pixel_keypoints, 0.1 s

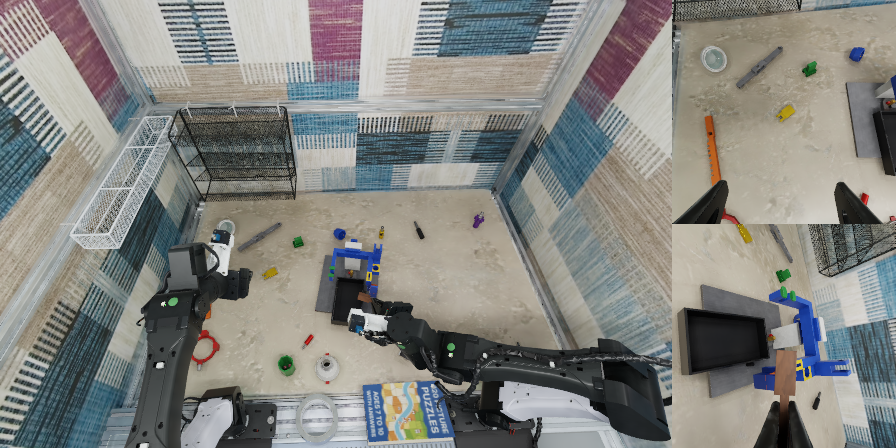R 97 195 793, -42 -35 84, 26 -93 -26, 5. L -245 118 774, 13 -11 99, 99 10 -12, 73. Camera 915, -2 -62 -79

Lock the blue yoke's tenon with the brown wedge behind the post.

R558673487528618470532610473 L373595500417576500381570500
